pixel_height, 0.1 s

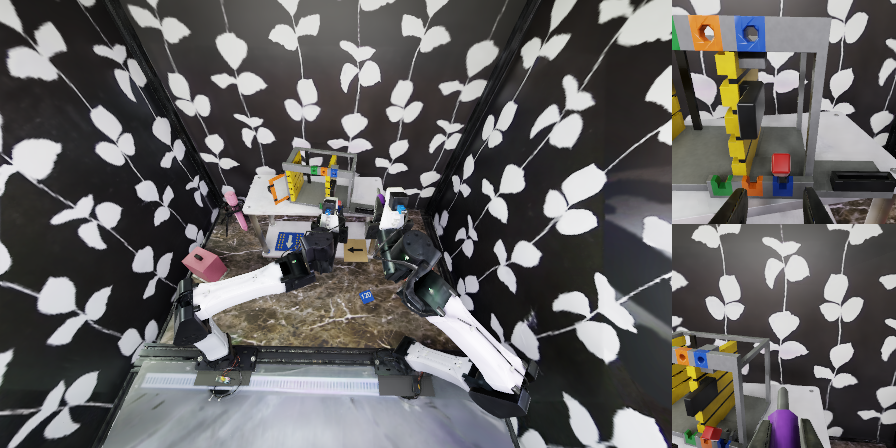R 122 390 398, -8 -14 99, 100 0 8, 18. L 7 493 457, 18 -1 98, 98 -3 -18, 33. Camera 908, 2 77 64, 100 -2 0

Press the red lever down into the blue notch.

R381202518500500500482 L336213407499500502499
